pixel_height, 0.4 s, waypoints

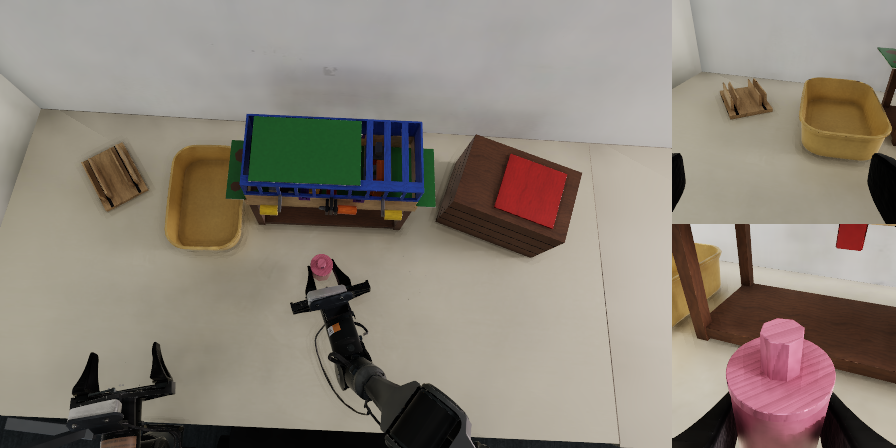R 1 932 171, -28 31 91, 96 2 29, 43. L -336 814 -3, -15 22 96, 99 -2 16, 99. Camera 1002, 3 96 28, 100 -3 0

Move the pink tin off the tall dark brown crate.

R306269063502496500457 L126354189
